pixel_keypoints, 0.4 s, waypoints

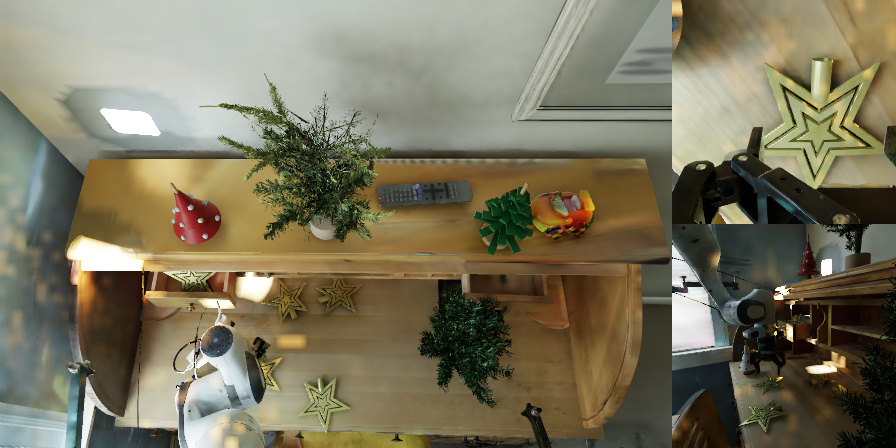R -221 385 1344, 5 43 90, 59 -74 32, 83. Camera 1413, -4 -42 -91

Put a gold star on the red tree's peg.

R412709535408744533432697532
